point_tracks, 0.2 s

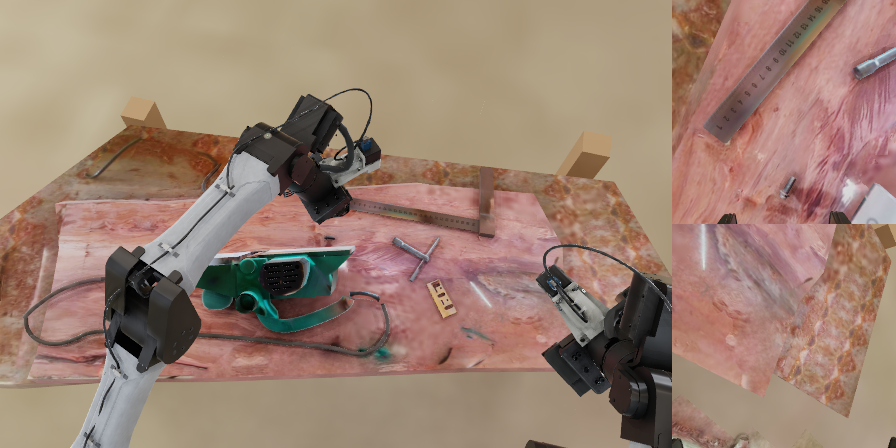R 337 134 686, 20 -9 98, 72 -66 -21, 91. L 2 -38 897, 39 25 89, 48 77 -42, 42. Camera 893, 0 -47 -88
0: (624.3, 357.9, 0.569)
1: (559.0, 352.8, 0.698)
2: (628.9, 299.6, 0.675)
10: (306.5, 178.9, 0.791)
11: (345.8, 215.5, 0.884)
12: (328.5, 188.1, 0.910)

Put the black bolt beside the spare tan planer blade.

0: (624.5, 358.0, 0.569)
1: (559.0, 353.0, 0.698)
2: (629.0, 299.4, 0.675)
10: (297.0, 185.0, 0.840)
11: (336.5, 227.8, 0.922)
12: (328.6, 198.3, 0.953)
